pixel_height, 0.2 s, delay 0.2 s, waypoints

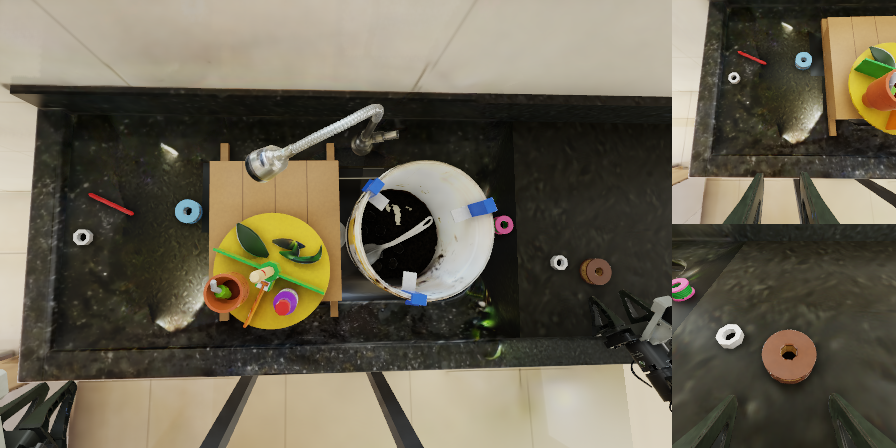R 630 655 -101, -16 52 84, 99 5 16, 75. L -319 430 -174, -2 82 57, 100 1 1, 30. Camera 692, 6 99 8, 100 -6 0

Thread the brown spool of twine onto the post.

R613294039502501497501 L054393261501500500499
